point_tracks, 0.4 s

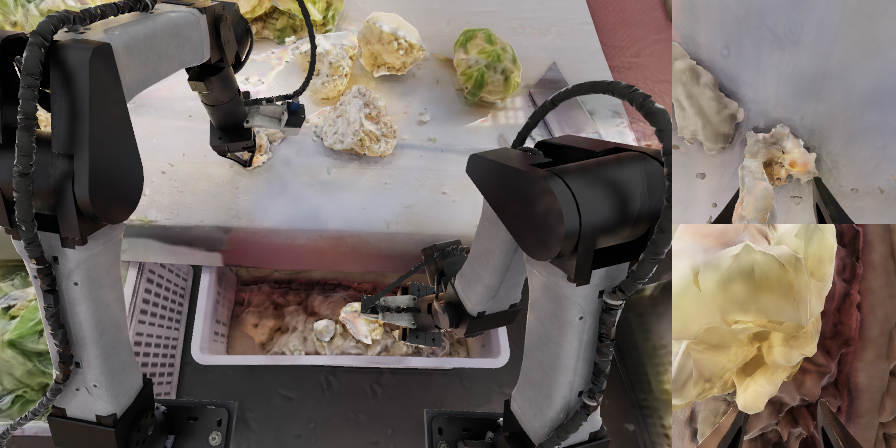R 117 176 708, -37 29 88, 11 -93 36, 51. L -158 -127 663, 5 43 90, 13 89 -43, 43. Camera 570, 0 -42 -91
0: (437.7, 312.7, 0.602)
1: (397.8, 338.2, 0.695)
2: (399.6, 299.4, 0.721)
10: (223.8, 102.0, 0.554)
11: (246.2, 166.4, 0.649)
12: (245.2, 137.1, 0.676)

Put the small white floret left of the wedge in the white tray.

0: (448.1, 311.2, 0.556)
1: (405.7, 343.7, 0.645)
2: (406.7, 302.4, 0.675)
10: (211.8, 93.0, 0.501)
11: (242.0, 161.5, 0.599)
12: (241.3, 131.8, 0.623)
